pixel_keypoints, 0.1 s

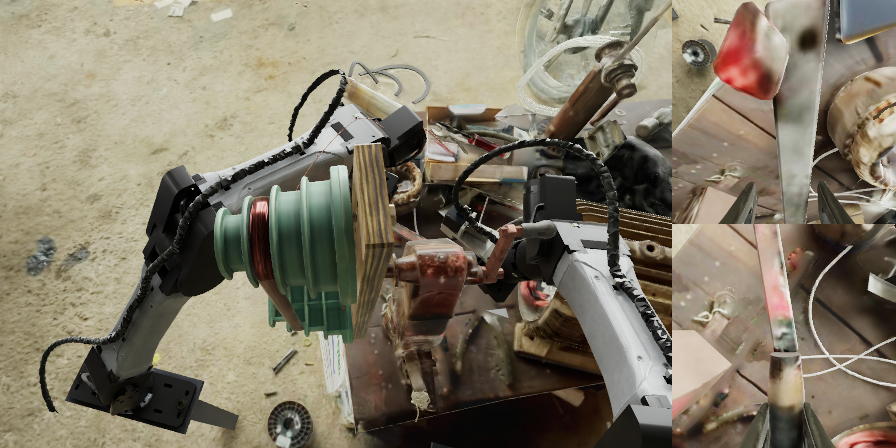R 225 75 727, -28 19 94, 66 -67 34, 24. L 63 -14 789, 15 41 90, 55 -79 27, 45. Camera 790, 0 -46 -89

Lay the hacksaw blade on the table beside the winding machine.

R684555500632573506639562494 L531436488548463488531504493
